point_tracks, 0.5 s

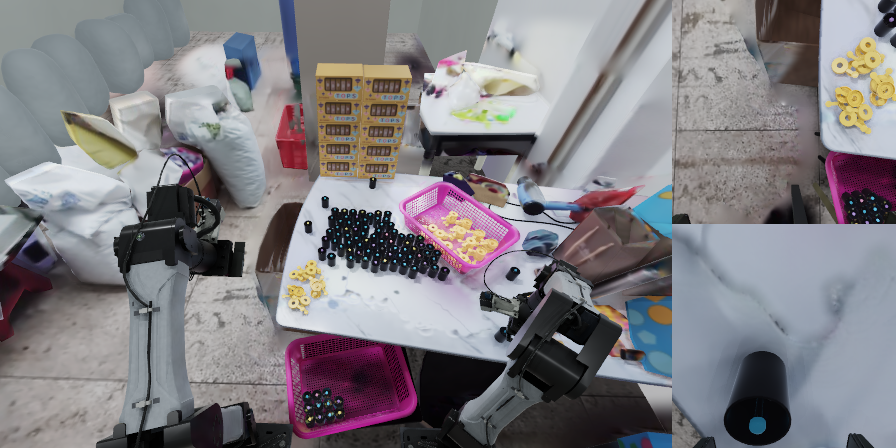R 475 281 818, 0 64 76, 49 -67 56, 63. L -246 80 646, 1 22 98, 100 2 -1, 92. Camera 846, 0 -68 -74
0: (535.8, 309.4, 0.726)
1: (510.6, 342.4, 0.795)
2: (515.7, 315.7, 0.842)
10: (193.3, 254.7, 0.529)
11: (246.1, 262.3, 0.645)
12: (193.3, 261.0, 0.646)

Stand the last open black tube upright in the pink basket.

0: (531.1, 312.3, 0.734)
1: (505.8, 346.1, 0.798)
2: (510.5, 319.7, 0.849)
10: (193.2, 254.7, 0.528)
11: (246.1, 262.1, 0.645)
12: (193.3, 260.9, 0.646)
